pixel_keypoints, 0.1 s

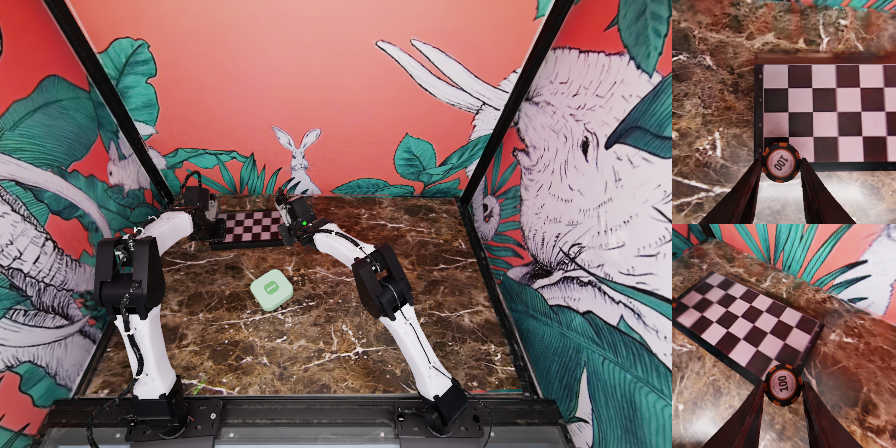R -158 15 1013, -45 -2 89, 80 -45 39, 38. L -389 33 1006, -5 20 98, 100 -6 6, 39. Camera 869, 2 -64 -77

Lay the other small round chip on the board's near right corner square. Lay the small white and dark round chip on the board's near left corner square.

R465509500446512502458502498 L368506508388515507374518506
